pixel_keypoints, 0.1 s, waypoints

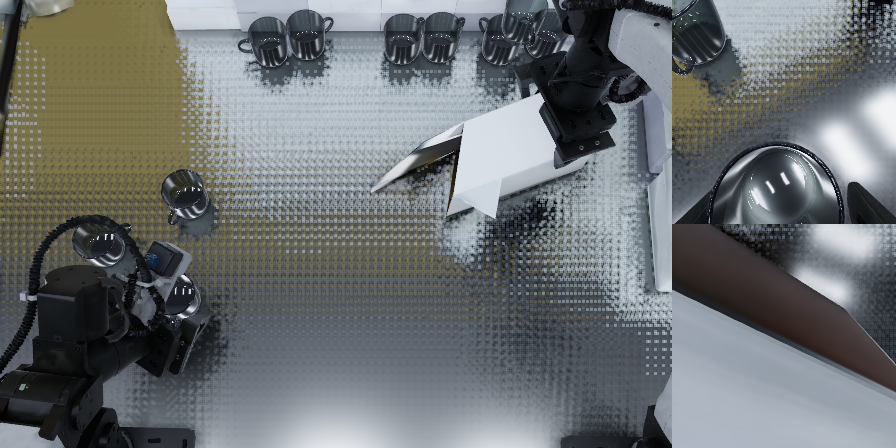R 265 -117 870, -5 37 93, 33 88 -34, 87. L -195 99 850, 37 -26 89, 85 48 -22, 74. Camera 852, -4 -34 -94

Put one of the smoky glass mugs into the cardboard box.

R745280499692312498727413501 L278677502370641504310589501
